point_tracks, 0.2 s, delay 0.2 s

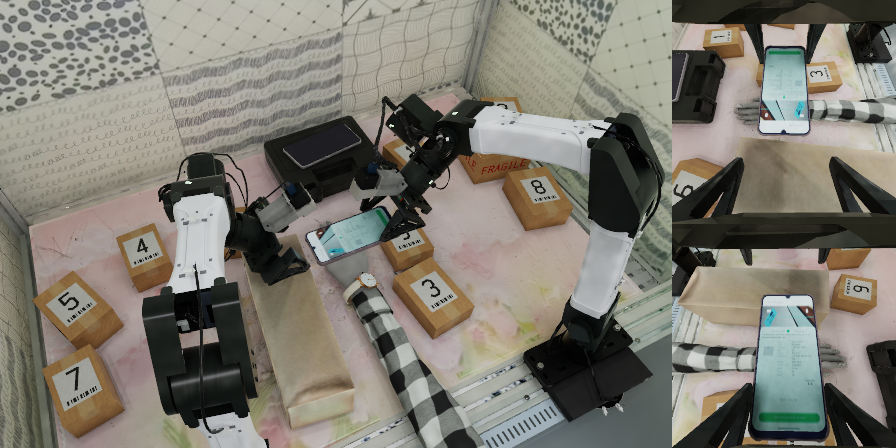R 72 -5 946, -60 69 40, -42 -70 58, 74. L -75 38 889, 63 23 74, 43 69 -58, 91. Camera 909, 0 -62 -78
0: (420.3, 172.7, 0.898)
1: (388.4, 239.9, 0.919)
2: (364.3, 203.5, 0.974)
10: (237.3, 231.5, 0.800)
11: (304.9, 271.0, 0.857)
12: (279.8, 224.0, 0.921)

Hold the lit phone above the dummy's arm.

0: (419.5, 171.8, 0.897)
1: (381.2, 230.7, 0.927)
2: (367.4, 210.1, 0.958)
10: (237.3, 231.5, 0.800)
11: (305.0, 271.3, 0.857)
12: (279.8, 223.9, 0.921)
